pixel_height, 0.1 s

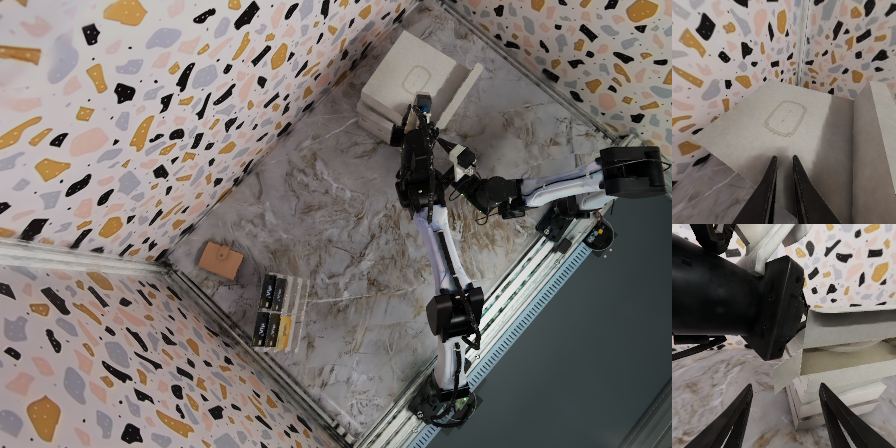R 236 979 338, -71 3 70, 70 0 71, 69. L 185 931 426, 8 32 94, 100 0 -9, 16. Camera 1164, 0 99 16, 100 0 0

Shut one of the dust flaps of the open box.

R430146192501497500501 L411114217495500500501
